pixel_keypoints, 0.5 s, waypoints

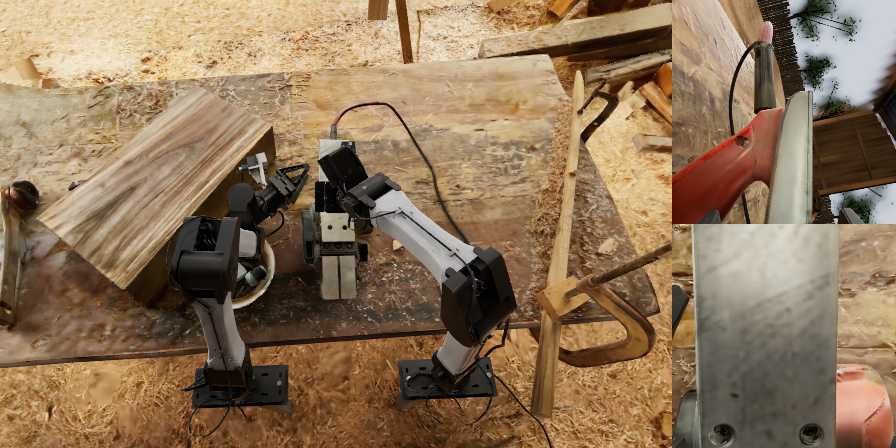R 17 -64 940, -13 -10 99, 99 -2 13, 94. L -79 -124 998, 72 -62 31, 14 -30 -94, 56. Camera 971, -1 -46 -89

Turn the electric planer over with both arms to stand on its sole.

R514458497478456494530456499 L432466500469413500468429494
